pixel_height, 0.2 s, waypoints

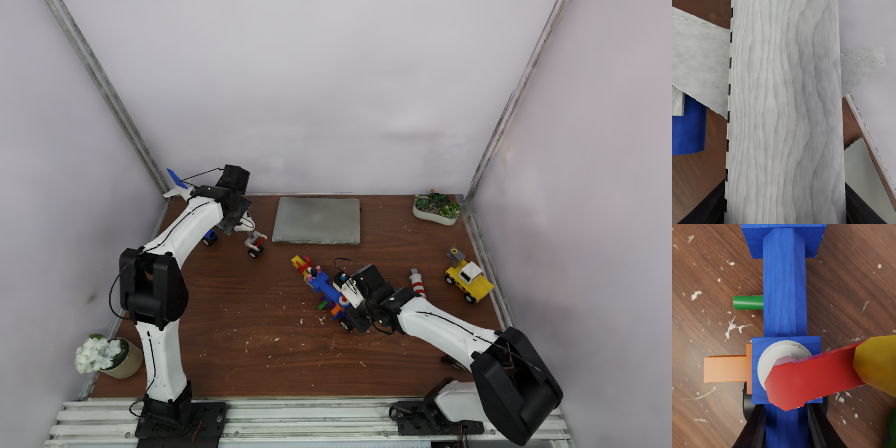R 54 825 365, -35 87 34, 69 -1 73, 28. L -315 737 630, -30 80 52, 47 -35 81, 70. Camera 896, 0 78 63, 100 -1 0

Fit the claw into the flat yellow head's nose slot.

R354311071500500500486 L235217162498499499493
